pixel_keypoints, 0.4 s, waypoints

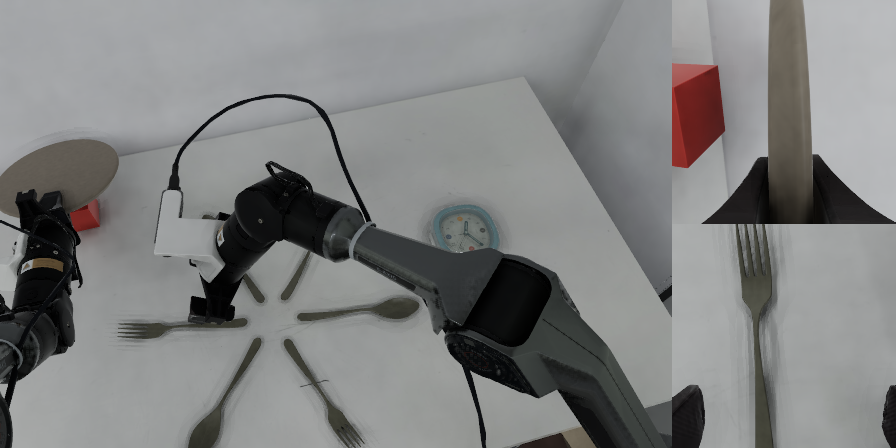R -176 85 757, -51 48 72, -3 -84 54, 76. L -380 -25 779, -25 -65 72, -7 -73 -68, 13. Camera 770, 0 -53 -85

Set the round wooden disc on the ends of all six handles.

R441503493404615501414519502 L244592470247486479253503468
